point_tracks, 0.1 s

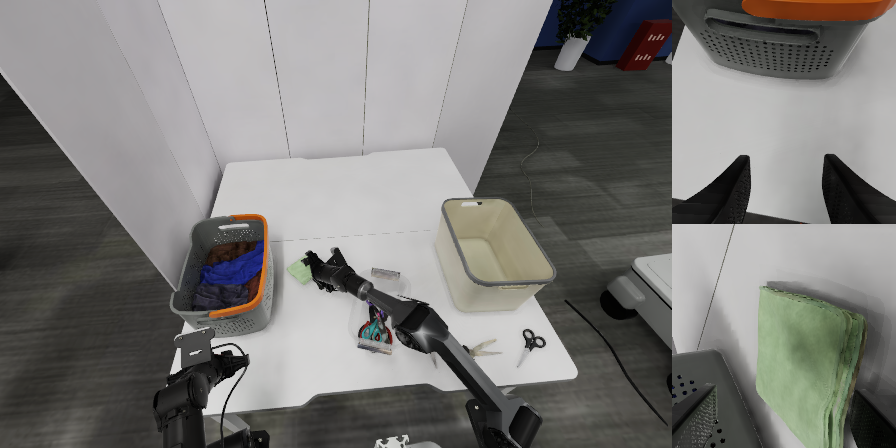R -91 163 1073, -53 2 85, 45 85 26, 74. L -275 319 699, -12 16 98, 97 -19 15, 41. Camera 936, -3 -69 -73
0: (327.6, 273.4, 0.972)
1: (304.4, 258.6, 1.061)
2: (316.8, 279.8, 1.086)
10: (202.4, 377.7, 0.582)
11: (231.9, 356.8, 0.704)
12: (205.0, 363.7, 0.695)

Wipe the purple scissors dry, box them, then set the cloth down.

0: (328.7, 274.3, 0.969)
1: (304.5, 257.4, 1.055)
2: (317.9, 281.1, 1.085)
10: (202.4, 377.7, 0.582)
11: (232.0, 356.8, 0.704)
12: (204.9, 363.7, 0.695)
